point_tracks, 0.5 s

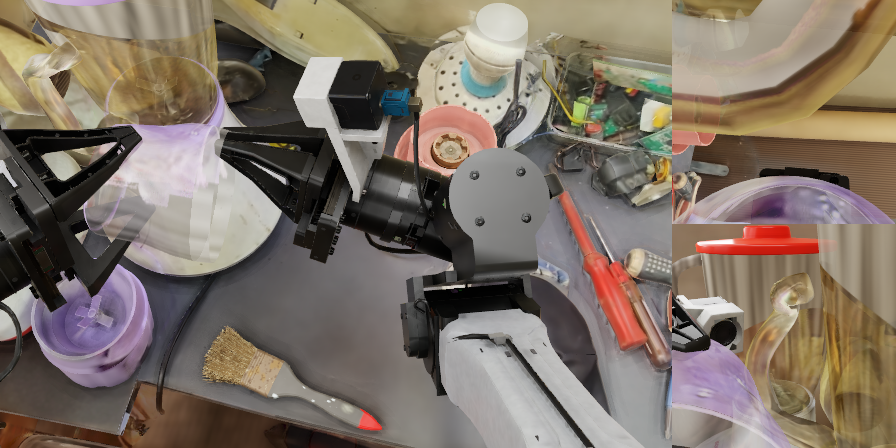R -72 -56 460, -95 -32 1, 29 -83 47, 8. L -144 -31 449, 74 -51 43, 14 -51 -85, 80. Camera 666, 0 -45 -89
0: (394.3, 199.7, 0.458)
1: (227.4, 161.4, 0.453)
2: (241.6, 131.1, 0.466)
10: (-42.8, 272.5, 0.397)
11: (118.9, 133.8, 0.407)
12: (137.5, 216.2, 0.491)

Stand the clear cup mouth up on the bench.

0: (390.0, 201.2, 0.462)
1: (227.5, 156.0, 0.460)
2: (238.0, 135.5, 0.470)
10: (-43.9, 273.0, 0.396)
11: (120.1, 138.2, 0.407)
12: (136.9, 214.3, 0.487)
